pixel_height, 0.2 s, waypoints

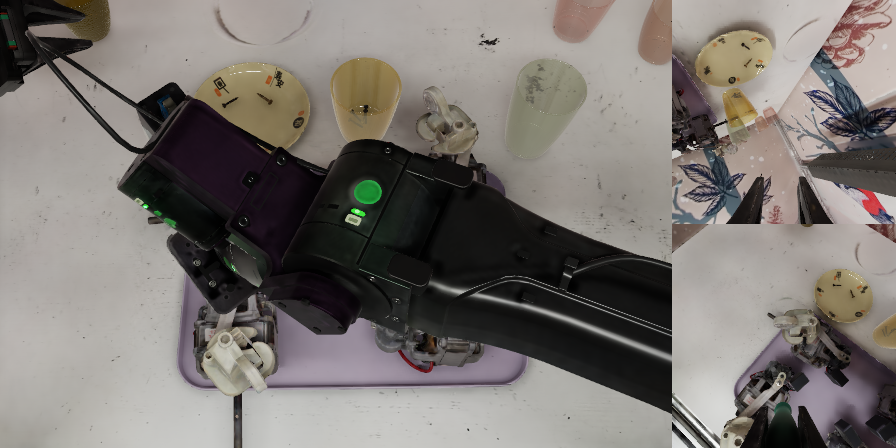R -88 492 239, -38 80 47, 76 -2 65, 19. L -252 505 456, 67 54 51, -26 -47 84, 22. Camera 728, 0 90 44, 100 0 0

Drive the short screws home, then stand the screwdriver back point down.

R207189268502475496481 L074031223500500500501
